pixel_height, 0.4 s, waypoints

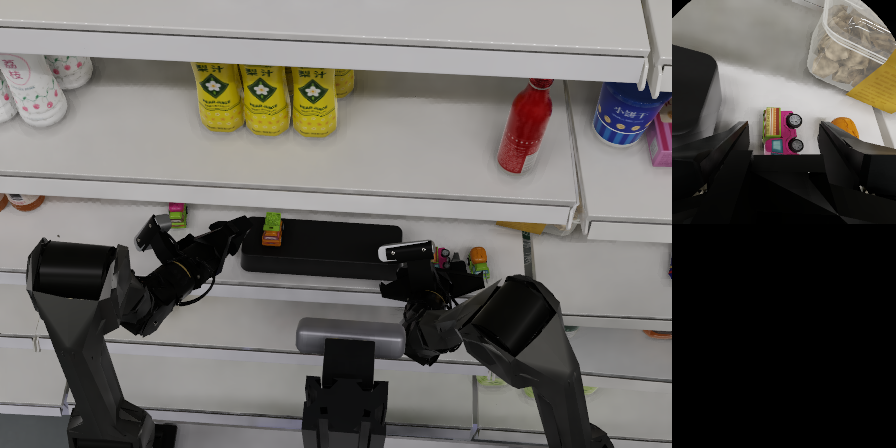R 162 1200 581, 22 57 79, 95 -32 -3, 54. L -155 1148 609, 53 40 75, -51 85 -9, 47. Camera 1248, 0 88 48, 100 0 0

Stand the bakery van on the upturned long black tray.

R439255033501500501499
